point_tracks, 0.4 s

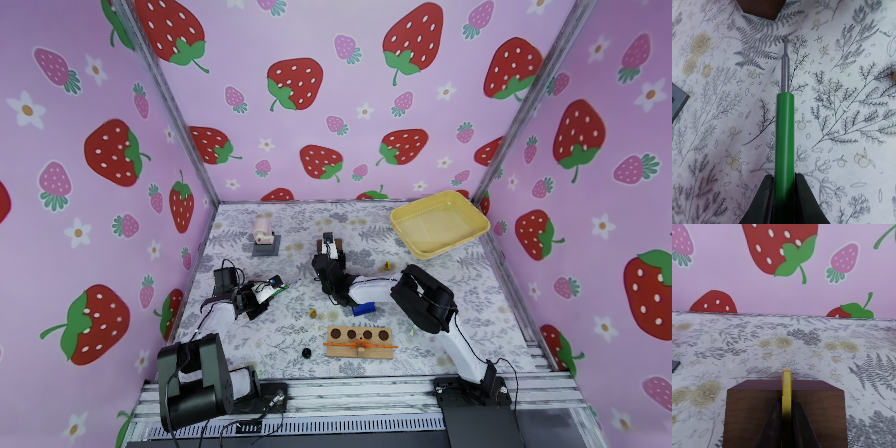R -23 76 979, -5 -61 79, 100 -5 2, 6. L -219 236 908, 40 10 91, 52 79 -31, 13. Camera 911, 0 -64 -77
0: (330.7, 271.1, 0.884)
1: (325.8, 245.9, 0.978)
2: (333.2, 245.5, 0.979)
10: (242.8, 302.3, 0.799)
11: (271.0, 301.0, 0.903)
12: (266.4, 292.1, 0.914)

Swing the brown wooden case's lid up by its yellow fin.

0: (331.7, 254.0, 0.871)
1: (327.5, 237.0, 0.981)
2: (334.5, 236.9, 0.981)
10: (242.8, 302.3, 0.799)
11: (270.0, 299.2, 0.905)
12: (267.3, 293.8, 0.911)
